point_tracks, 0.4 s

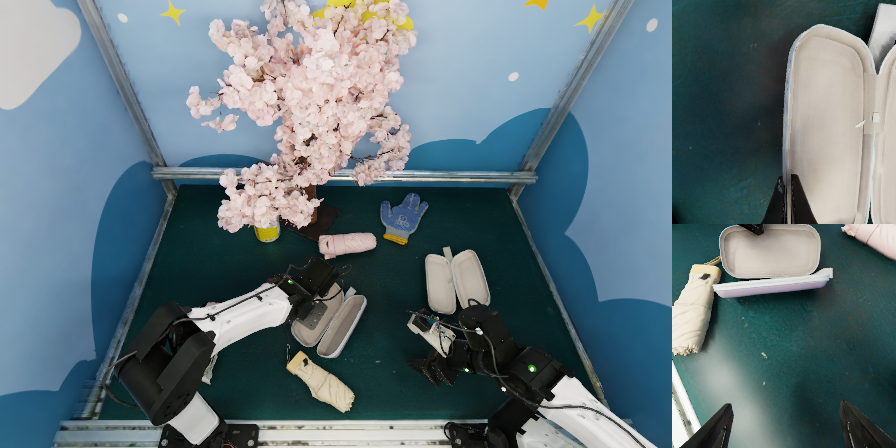R 180 269 784, -60 14 79, 55 -64 54, 78. L -79 206 898, -3 25 97, 84 54 -12, 3. Camera 891, 3 -63 -78
0: (469.0, 356.3, 0.689)
1: (409.6, 367.9, 0.757)
2: (429.0, 330.2, 0.810)
10: (300.9, 305.8, 0.782)
11: (308.0, 309.9, 0.897)
12: (300.4, 304.7, 0.900)

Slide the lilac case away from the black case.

0: (469.0, 356.3, 0.689)
1: (409.5, 368.1, 0.757)
2: (429.1, 330.0, 0.810)
10: (312.8, 306.7, 0.778)
11: (319.3, 310.0, 0.893)
12: (312.7, 305.3, 0.896)
